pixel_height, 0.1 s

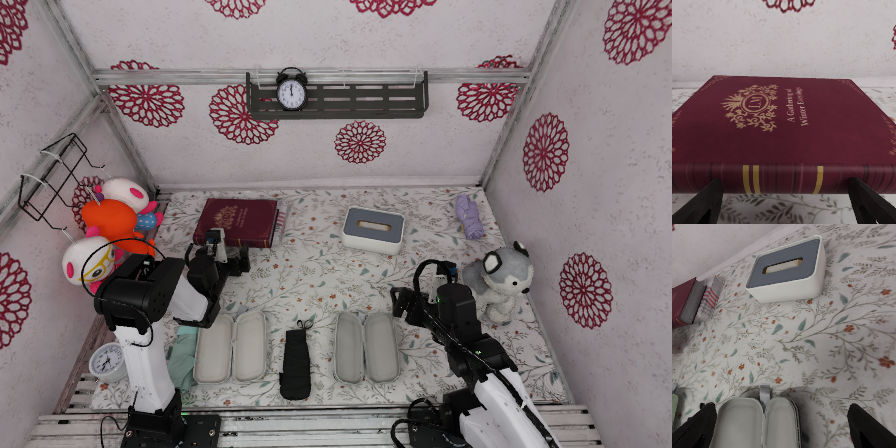R 174 735 396, -30 56 78, 89 45 2, 93. L -306 818 603, 6 21 97, 100 -4 -5, 92. Camera 888, 0 77 64, 100 0 0

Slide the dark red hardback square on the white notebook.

R412297154 L234243061497504502501
